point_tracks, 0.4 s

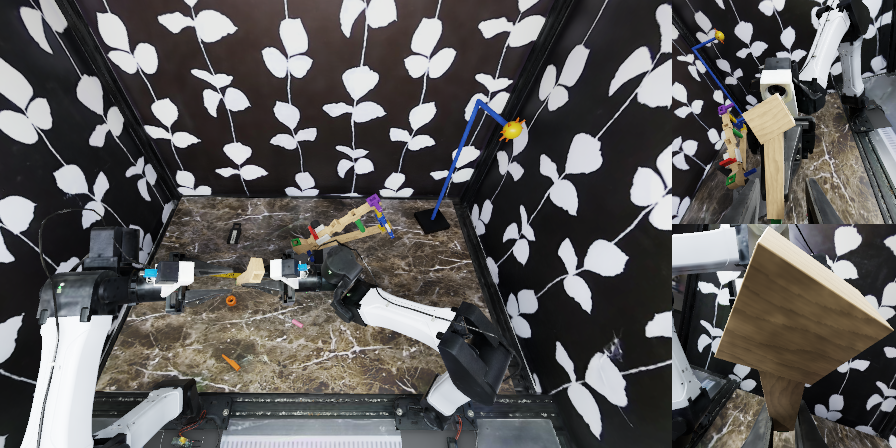R -175 112 610, -97 -2 -25, -7 -93 35, 15. L -205 105 559, 95 -1 30, 10 94 -32, 33. Camera 892, 1 -64 -77
0: (308.2, 278.3, 0.640)
1: (248.7, 288.7, 0.604)
2: (249.2, 271.3, 0.617)
10: (150.7, 285.1, 0.523)
11: (224.6, 295.4, 0.550)
12: (224.9, 266.7, 0.567)

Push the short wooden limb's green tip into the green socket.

0: (316.4, 277.4, 0.646)
1: (261.6, 267.4, 0.653)
2: (265.2, 259.7, 0.665)
10: (155.1, 278.1, 0.536)
11: (227.5, 287.4, 0.571)
12: (227.0, 259.6, 0.586)
